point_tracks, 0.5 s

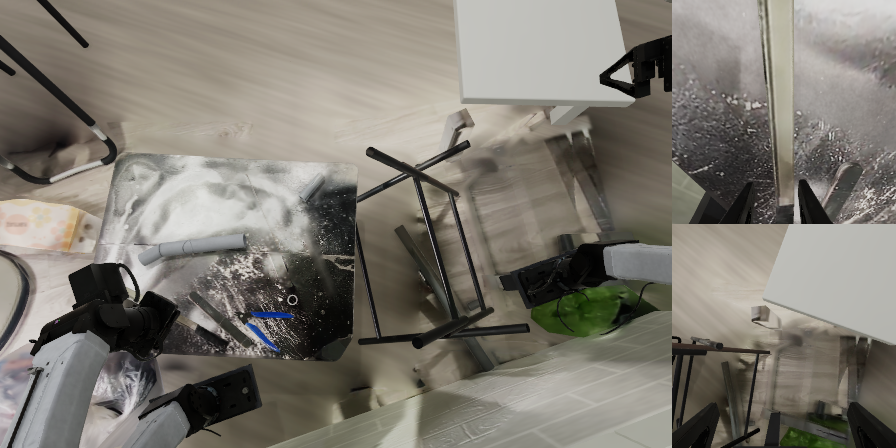R 448 -231 496, -16 -23 96, 95 -30 8, 95. L -344 202 692, 1 24 97, 45 -87 21, 33. Camera 749, 0 -23 -97
0: (745.0, 45.8, 0.381)
1: (603.3, 78.6, 0.491)
2: (670.8, 58.0, 0.501)
10: (135.7, 324.3, 0.576)
11: (177.2, 309.5, 0.698)
12: (163.0, 333.1, 0.687)

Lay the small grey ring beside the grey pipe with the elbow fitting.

0: (745.1, 45.8, 0.381)
1: (603.3, 78.6, 0.491)
2: (670.8, 58.0, 0.501)
10: (170.4, 317.5, 0.560)
11: (208.0, 304.9, 0.681)
12: (190.1, 326.3, 0.671)
